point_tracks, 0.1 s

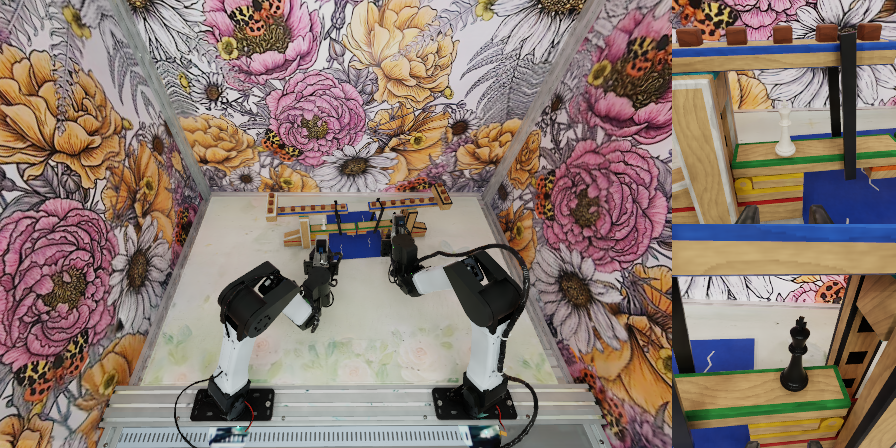R 193 27 989, 0 -57 82, 100 -3 -3, 23. L -43 68 919, 1 -75 66, 100 2 1, 24. Camera 866, 1 -64 -77
0: (399.3, 255.5, 0.890)
1: (386.7, 232.3, 0.989)
2: (399.5, 231.9, 0.988)
10: (320.7, 279.2, 0.840)
11: (329.3, 245.9, 0.919)
12: (315.3, 245.6, 0.919)

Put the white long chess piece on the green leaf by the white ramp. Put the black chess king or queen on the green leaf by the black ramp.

0: (400.4, 254.4, 0.867)
1: (387.4, 228.6, 0.961)
2: (400.5, 228.6, 0.961)
10: (320.7, 279.1, 0.840)
11: (329.3, 245.9, 0.920)
12: (315.3, 245.6, 0.919)
